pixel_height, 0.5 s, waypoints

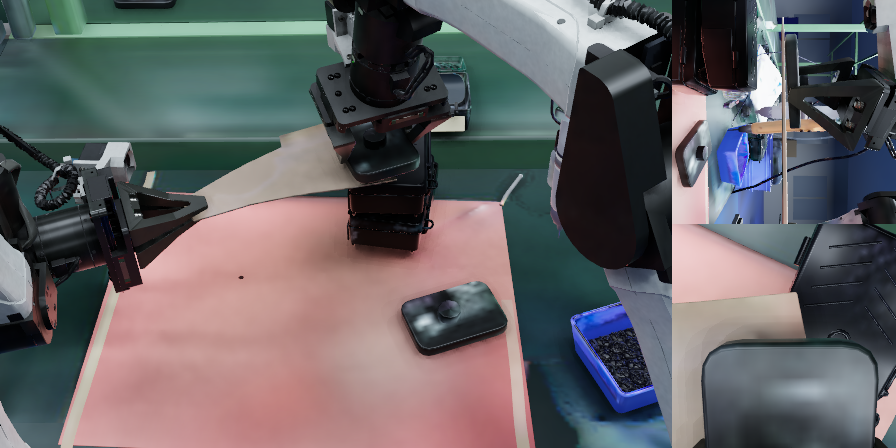R 16 546 645, -7 97 24, 94 -1 34, 64. L -152 562 577, 94 1 34, 0 -100 2, 2. Camera 704, -3 71 70, 100 4 0

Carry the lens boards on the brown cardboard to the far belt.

R372138157502500502485 L194209141498499500498
